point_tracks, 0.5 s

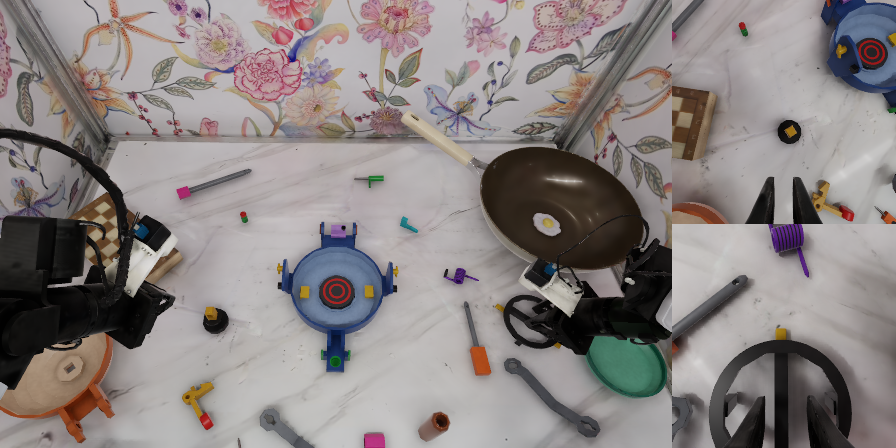R 353 164 698, -40 21 89, 64 -63 44, 31. L -246 106 563, 27 8 96, 87 40 -28, 14. Camera 696, 1 -58 -81
0: (605.8, 316.9, 0.591)
1: (530.9, 328.3, 0.687)
2: (543.1, 306.8, 0.709)
10: (87.9, 309.8, 0.447)
11: (171.0, 304.2, 0.558)
12: (152.8, 293.2, 0.567)

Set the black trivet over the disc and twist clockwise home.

0: (601.6, 318.8, 0.599)
1: (528.4, 332.1, 0.693)
2: (539.9, 310.8, 0.716)
10: (88.0, 310.1, 0.447)
11: (171.1, 304.4, 0.558)
12: (152.9, 293.4, 0.567)
